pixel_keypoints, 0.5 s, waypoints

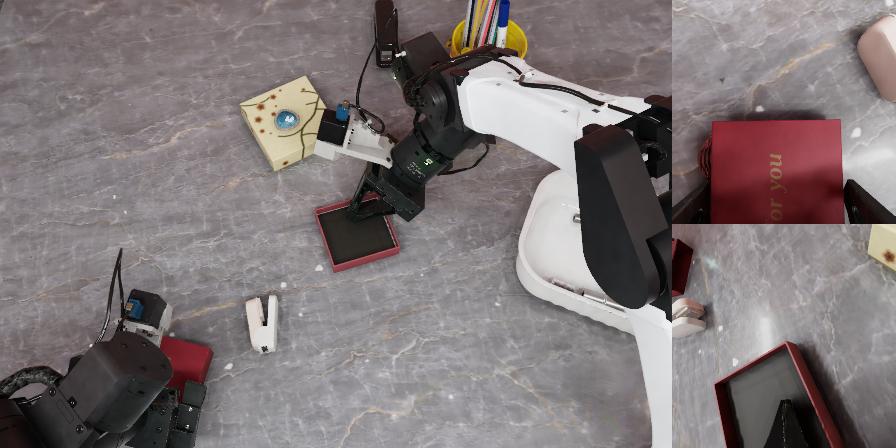R 26 -14 774, -62 56 55, 12 -62 78, 0. L -194 176 684, 15 -3 99, 97 20 -14, 93. Camera 710, -2 -45 -90

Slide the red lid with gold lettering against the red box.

R588400510523498512525483512 L269794500366754502285724498
